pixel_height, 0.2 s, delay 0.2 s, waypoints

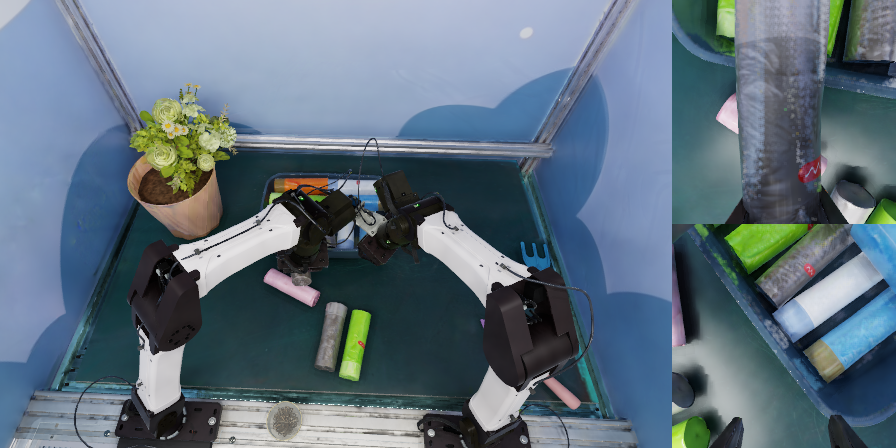R 71 740 448, -34 90 29, 63 -1 78, 54. L -86 747 403, -17 97 19, 98 15 13, 35. Camera 870, -1 82 57, 100 1 0

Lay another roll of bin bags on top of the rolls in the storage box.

R369304115474581502501 L282233139503595507493
